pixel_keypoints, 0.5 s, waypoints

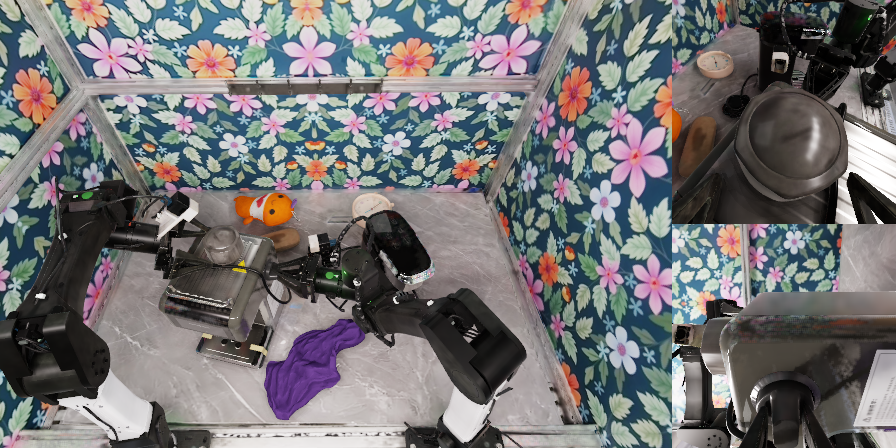R -123 104 787, -97 -16 16, 3 63 78, 21. L -266 48 749, 86 19 48, 25 66 -71, 90. Camera 904, -1 -63 -78

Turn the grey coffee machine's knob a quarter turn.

R497587500443568511444575490 L319510495384559498384492491
